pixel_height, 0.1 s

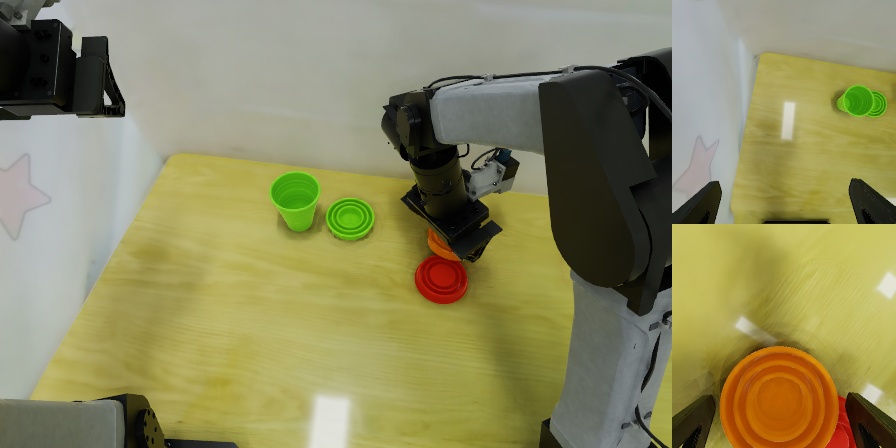R 164 561 369, 31 95 0, 49 -16 -86, 92. L -262 279 336, 3 89 45, 100 -3 -2, 92. Camera 594, -2 82 57, 100 2 0

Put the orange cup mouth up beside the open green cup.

R453239024497500499501 L069107316
